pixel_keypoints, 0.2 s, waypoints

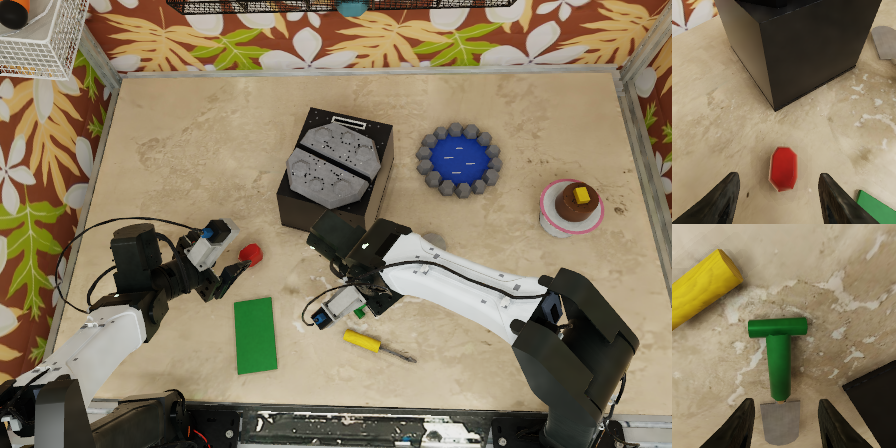R 64 106 832, 7 26 96, -62 -75 24, 48. L -181 49 853, 62 -31 72, 65 71 -26, 62. Camera 866, -5 -40 -91

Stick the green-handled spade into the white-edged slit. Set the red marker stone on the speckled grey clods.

R534579533551621524524575529 L349570527419562526390511528
